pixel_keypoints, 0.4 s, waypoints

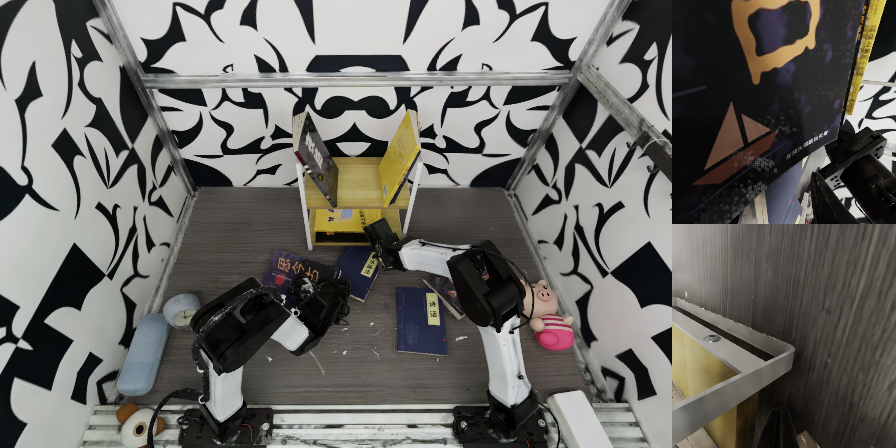R 156 81 1056, 10 0 99, 15 99 -2, 0. L 22 182 957, 38 -30 87, 22 -89 -41, 44. Camera 891, 0 -62 -78

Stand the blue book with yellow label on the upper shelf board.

R552547495549538496550548496 L495611509515564506509596509
